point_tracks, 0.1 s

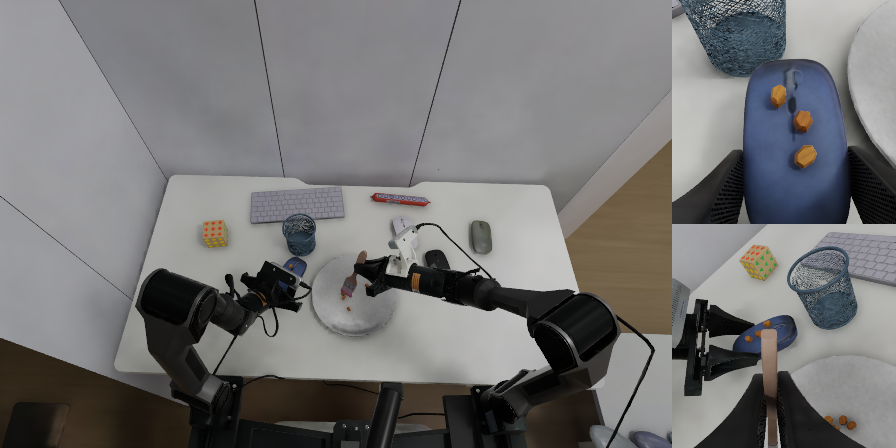R 56 98 916, -82 -12 55, 55 -38 74, 5. L -131 149 1032, 35 -20 91, 87 42 -25, 56. Camera 1029, 0 -50 -86
0: (409.4, 277.1, 0.850)
1: (357.8, 269.6, 0.907)
2: (363.4, 264.5, 0.925)
10: (260.3, 299.1, 0.922)
11: (297.5, 288.7, 1.023)
12: (272.6, 275.1, 1.041)

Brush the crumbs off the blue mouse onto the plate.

0: (409.4, 277.2, 0.850)
1: (358.4, 269.1, 0.909)
2: (362.8, 265.1, 0.923)
10: (269.9, 302.3, 0.917)
11: (303.2, 291.3, 1.017)
12: (292.7, 283.1, 1.028)
